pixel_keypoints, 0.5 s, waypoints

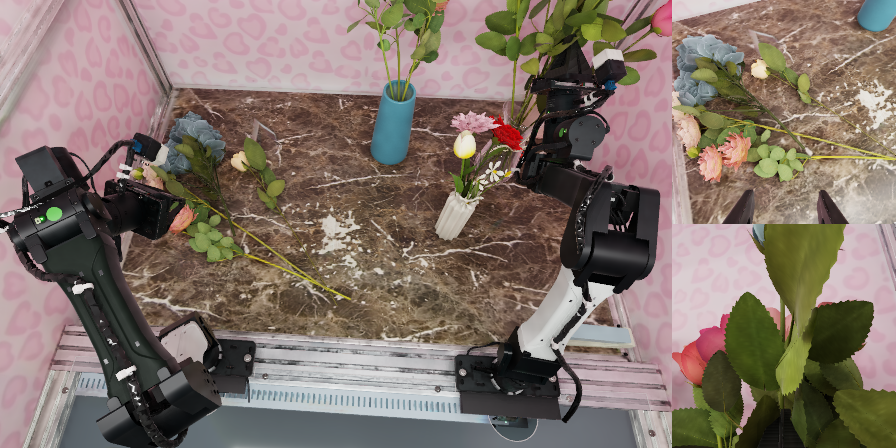R 420 -324 724, 4 -99 -14, 98 1 18, 2. L -283 -41 684, 28 -24 93, 92 36 -18, 40. Camera 871, 0 -46 -89

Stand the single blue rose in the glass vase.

R716357552720261560726263559 L278487501351474500319454501
